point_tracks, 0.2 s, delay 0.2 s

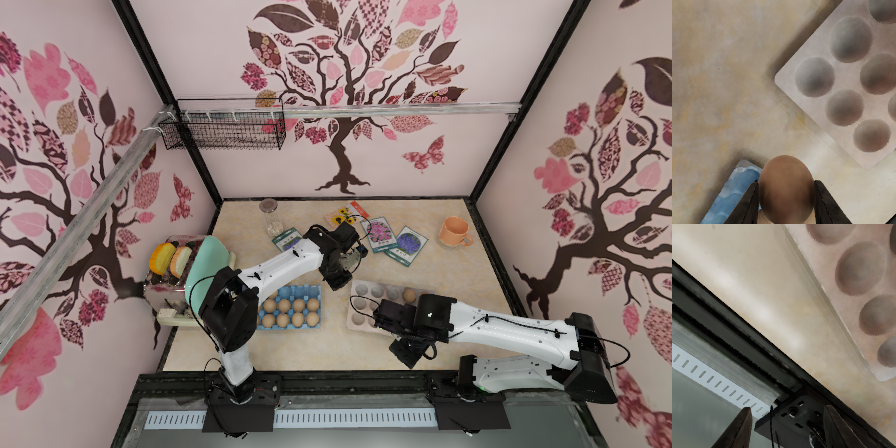R 186 335 713, 1 64 77, 71 -55 45, 49. L 7 175 845, 17 51 84, 56 65 -51, 38. Camera 888, -1 -64 -77
0: (416.8, 336.5, 0.621)
1: (398.9, 361.3, 0.698)
2: (414.4, 341.5, 0.729)
10: (331.0, 265.4, 0.744)
11: (343.7, 287.3, 0.830)
12: (333.1, 273.2, 0.860)

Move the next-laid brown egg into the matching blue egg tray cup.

0: (416.8, 336.5, 0.621)
1: (398.8, 361.3, 0.698)
2: (414.4, 341.4, 0.729)
10: (303.6, 267.9, 0.736)
11: (321.5, 285.4, 0.828)
12: (312.5, 272.0, 0.854)
